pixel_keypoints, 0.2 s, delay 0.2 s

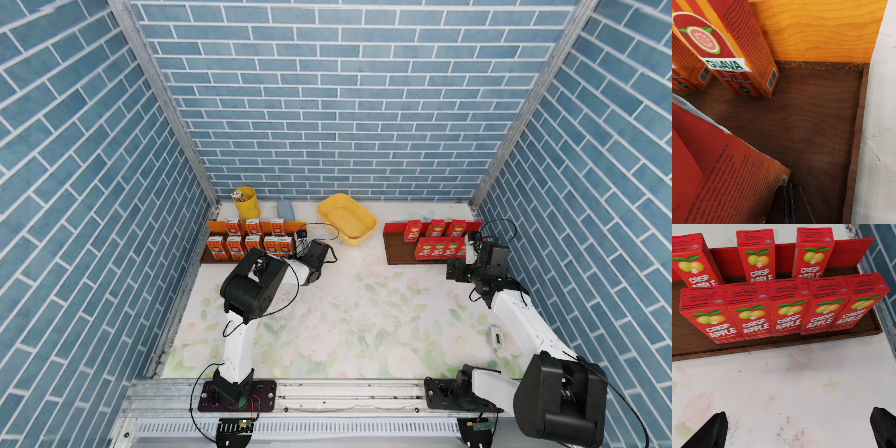R 405 128 864, 12 -10 99, 99 3 -12, 91. L -150 117 1029, -41 -20 89, 91 -6 41, 4. Camera 890, 1 -64 -77

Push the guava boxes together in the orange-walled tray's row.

R642577500607559501648562499 L460560489454543490451543495
